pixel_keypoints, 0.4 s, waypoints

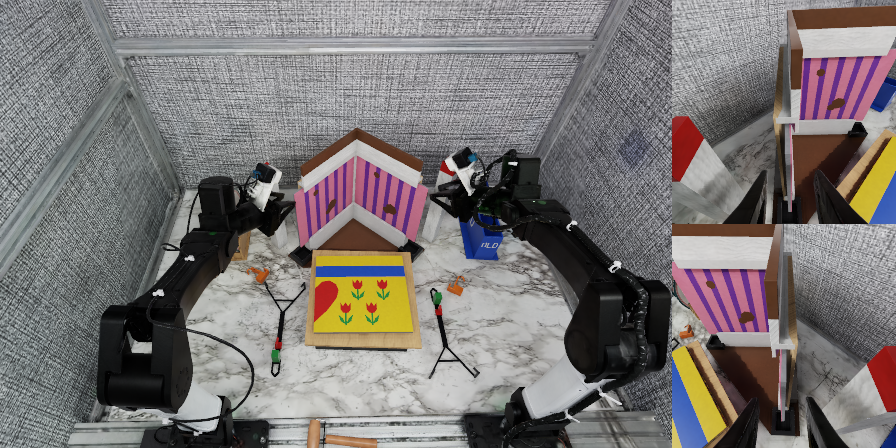R 241 -72 853, -69 -20 70, 66 -57 48, 35. L -117 -52 846, 63 -35 69, 75 51 -42, 35. Camera 873, 0 -65 -76

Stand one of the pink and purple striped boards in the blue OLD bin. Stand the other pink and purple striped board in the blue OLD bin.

R638462529584459529596443524 L420486532466468532453454527
